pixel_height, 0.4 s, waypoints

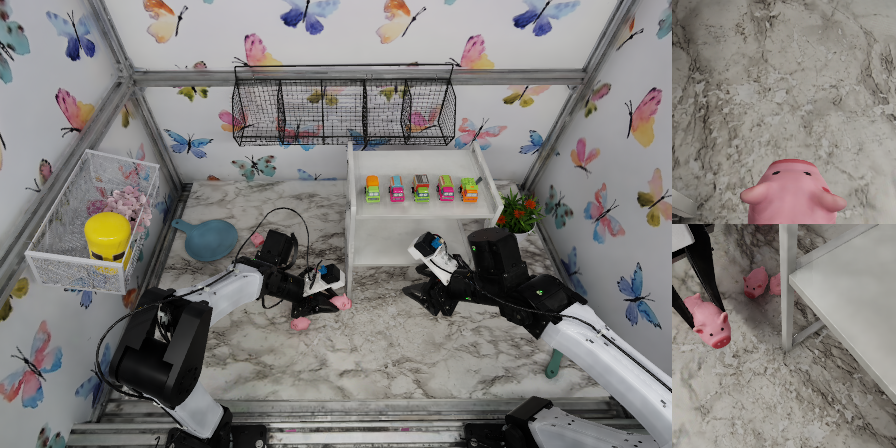R 162 637 376, -65 62 45, 57 1 82, 53. L -2 759 390, 82 57 -2, -2 -1 -100, 22. Camera 872, 0 77 63, 100 -1 0

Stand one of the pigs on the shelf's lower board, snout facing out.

R407300212505478506499 L347308131497524487495
